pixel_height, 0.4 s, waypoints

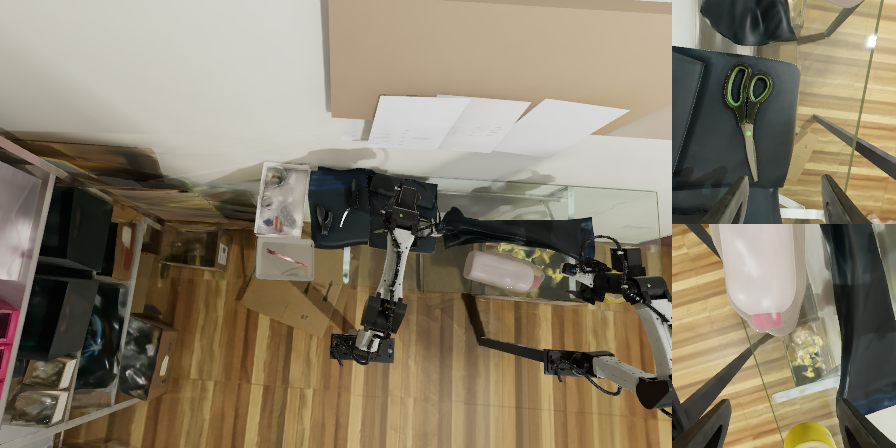R 714 1328 84, -29 95 14, 35 -3 94, 78. L 221 1332 216, 31 95 -4, 4 -6 -100, 53. Camera 1499, 0 98 19, 100 0 0

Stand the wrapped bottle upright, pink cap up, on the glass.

R567281156496489503499 L409236167500500500501
